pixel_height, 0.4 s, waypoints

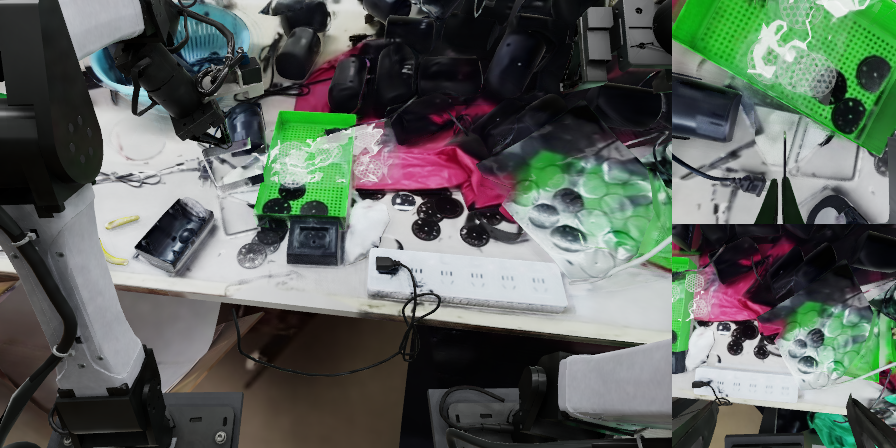R 285 264 369, 1 89 46, 100 -1 -1, 92. L -176 469 500, 38 92 11, 41 -6 -91, 2. Camera 565, 0 81 59, 100 0 0

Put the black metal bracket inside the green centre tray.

R616082302500500500500 L238152105477446520498
